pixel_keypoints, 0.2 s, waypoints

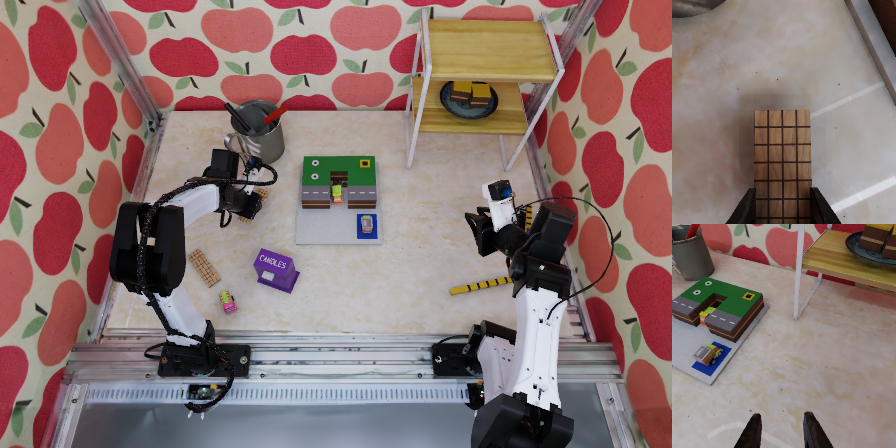R 296 -19 867, -36 -47 81, 91 -37 19, 28. L -221 -52 1086, 21 6 98, 91 36 -22, 35. Camera 968, -1 -48 -87

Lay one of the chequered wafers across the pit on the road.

R679529500628493499649479501 L396445453428466453416453455
